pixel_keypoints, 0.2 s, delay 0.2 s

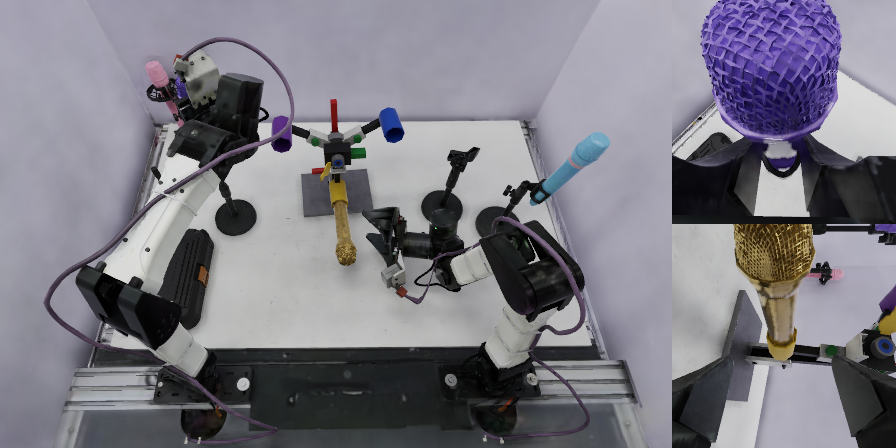R 77 8 962, -96 -9 27, -17 -59 -79, 88. L -250 -191 786, -59 -47 66, 78 -55 31, 34. Camera 948, -1 -51 -86

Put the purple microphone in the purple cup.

R584513500535525503530483497 L378391475372347479361353494
